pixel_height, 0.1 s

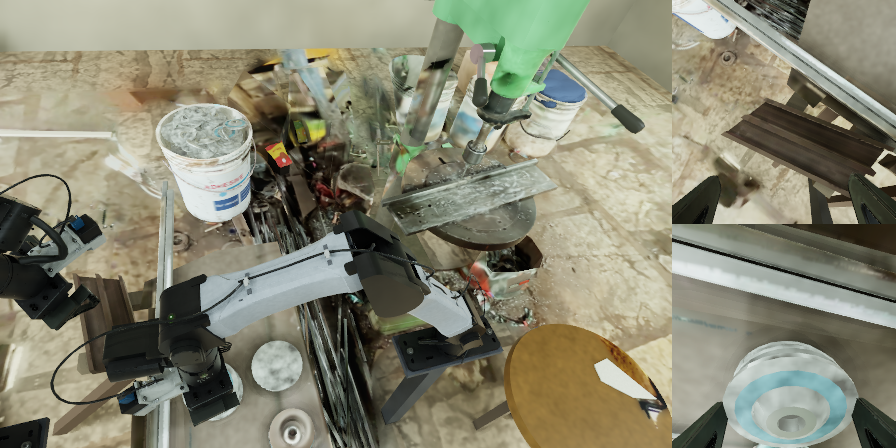R -124 700 224, -1 100 1, -48 -2 88, 87. L -349 605 343, 20 87 45, 79 13 -60, 92. Camera 739, 10 76 65, 99 -13 0

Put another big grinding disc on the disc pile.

R211386035500500499489 L074285133500500500501
